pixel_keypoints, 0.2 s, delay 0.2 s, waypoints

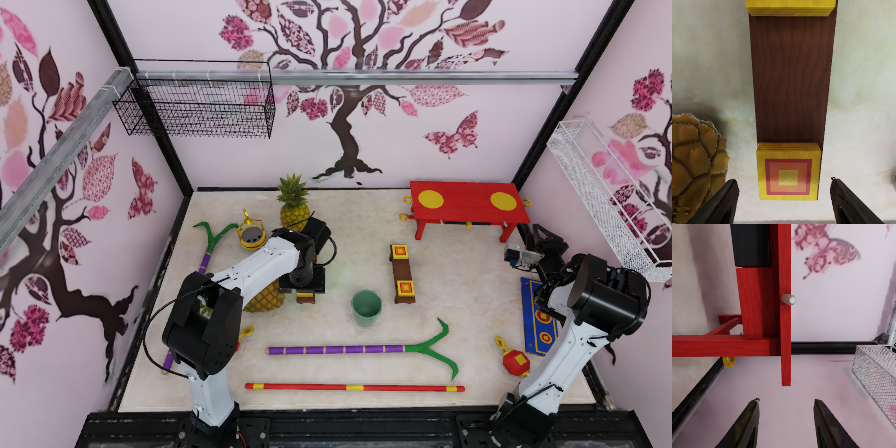R 561 24 971, -9 -77 63, 0 -64 -77, 41. L -85 171 904, -1 51 86, 100 1 1, 67. Camera 880, 0 -63 -77

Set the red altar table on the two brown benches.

R717566501692520497700504503 L467555464489582469453583471
